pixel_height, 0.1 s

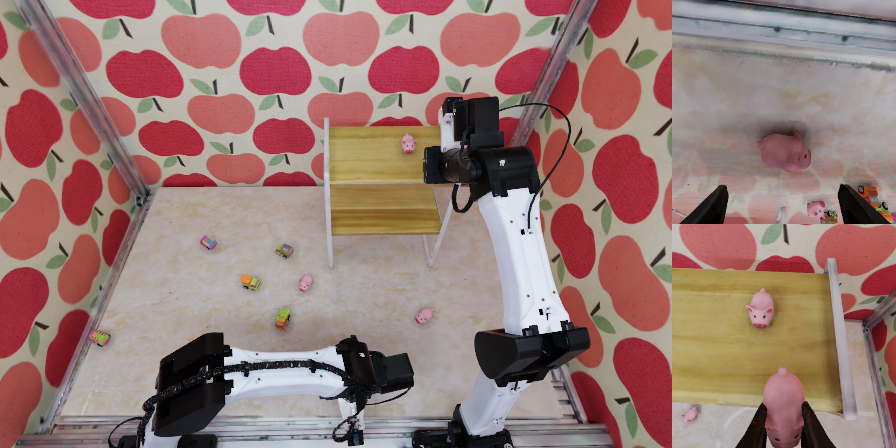R 204 496 556, -6 65 76, 100 2 6, 23. L 22 829 244, -5 94 34, -99 -1 -12, 79. Camera 890, 0 78 63, 100 0 0

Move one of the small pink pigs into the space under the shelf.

R441158397503507498496 L345372063504501501501
